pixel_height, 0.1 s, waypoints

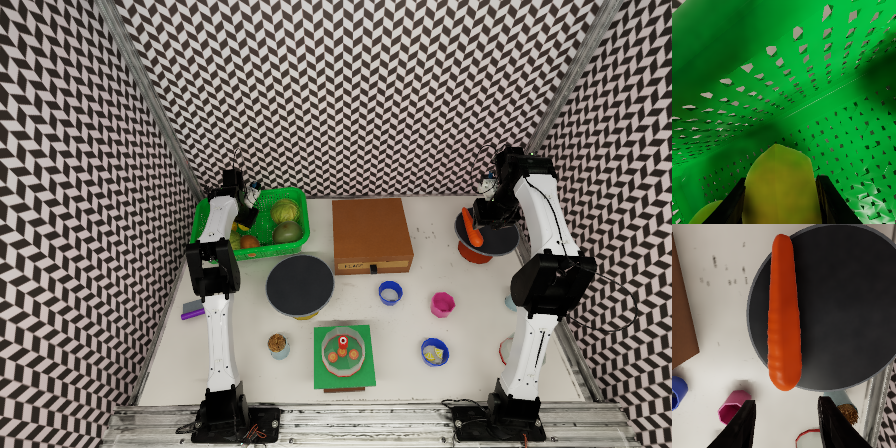R 397 693 556, -1 98 18, 100 1 -1, 44. L -328 841 718, -8 89 45, 91 24 -33, 44. Camera 892, -1 77 63, 100 2 0

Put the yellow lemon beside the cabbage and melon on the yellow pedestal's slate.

R485225199500500501499 L243208097508500501456
